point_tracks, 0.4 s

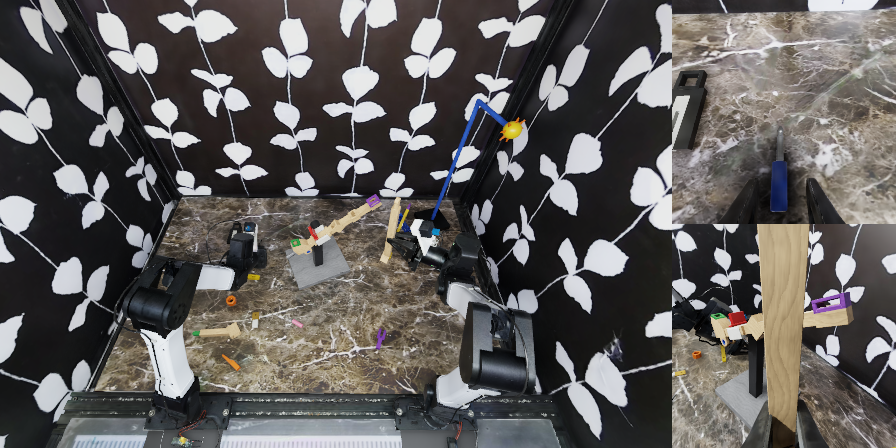R 154 39 821, -87 -39 30, 49 -72 48, 16. L -271 90 1046, 3 -22 97, 100 5 -2, 34. Camera 892, 1 -64 -77
0: (436.2, 257.2, 0.784)
1: (390.4, 243.5, 0.812)
2: (395.7, 233.7, 0.830)
10: (246.3, 262.1, 0.929)
11: (265.1, 250.4, 1.045)
12: (249.5, 249.7, 1.046)

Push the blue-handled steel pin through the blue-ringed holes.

0: (436.2, 257.1, 0.785)
1: (391.6, 241.3, 0.816)
2: (394.6, 235.8, 0.826)
10: (246.3, 261.8, 0.939)
11: (265.2, 250.7, 1.056)
12: (249.8, 249.9, 1.057)
